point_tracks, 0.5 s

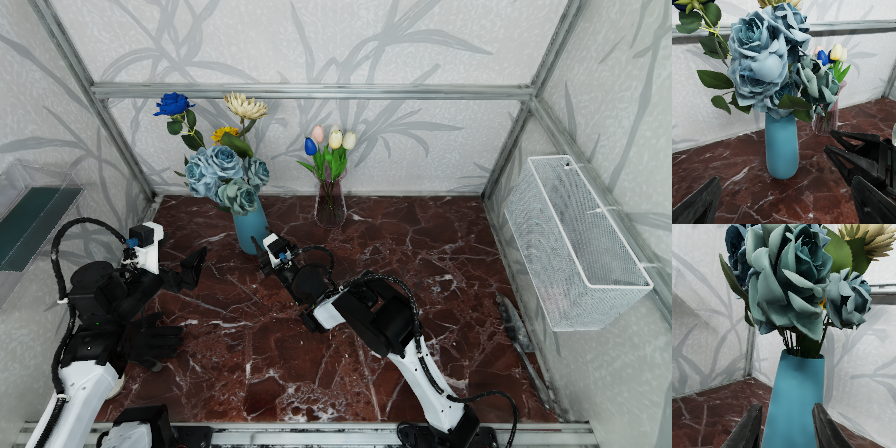R -183 29 869, -61 -77 20, 78 -55 29, 33. L -319 44 734, 37 -63 68, 93 30 -22, 95. Camera 885, 0 -64 -77
0: (290.3, 274.6, 0.845)
1: (252.5, 242.0, 0.861)
2: (270.8, 229.9, 0.877)
10: (139.6, 288.9, 0.652)
11: (206.0, 254.0, 0.722)
12: (160.1, 236.8, 0.747)

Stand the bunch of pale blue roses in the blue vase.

0: (298.4, 278.8, 0.803)
1: (259.5, 245.3, 0.830)
2: (278.6, 233.0, 0.846)
10: (140.1, 290.1, 0.657)
11: (205.2, 254.6, 0.730)
12: (158.9, 239.5, 0.754)
